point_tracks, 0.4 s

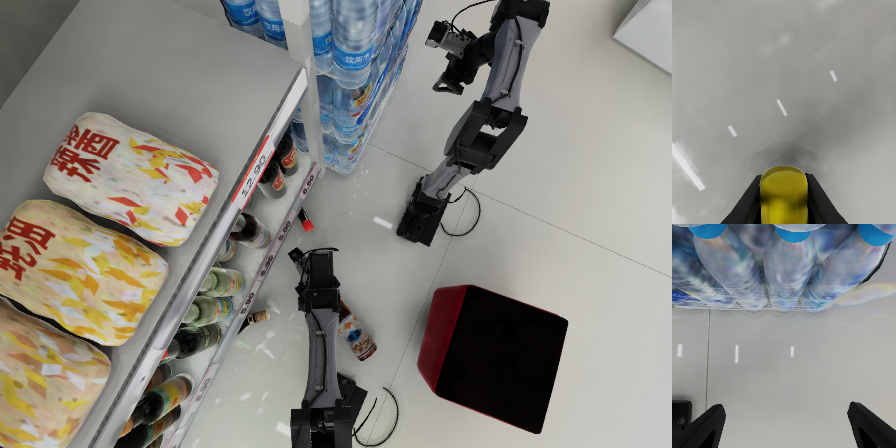R 274 -389 825, -40 -6 91, 41 -90 12, 92. L -59 160 915, -16 -1 99, 81 -58 12, 30. Camera 957, 0 -19 -98
0: (482.3, 51.0, 0.715)
1: (435.7, 90.0, 0.818)
2: (451.8, 52.8, 0.832)
10: (319.8, 289.6, 0.796)
11: (322.3, 275.3, 0.918)
12: (307.9, 285.9, 0.912)

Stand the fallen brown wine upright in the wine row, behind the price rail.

0: (482.3, 51.0, 0.715)
1: (435.6, 90.0, 0.818)
2: (451.8, 52.7, 0.831)
10: (320.9, 292.9, 0.769)
11: (314.1, 273.8, 0.883)
12: (308.2, 278.4, 0.881)
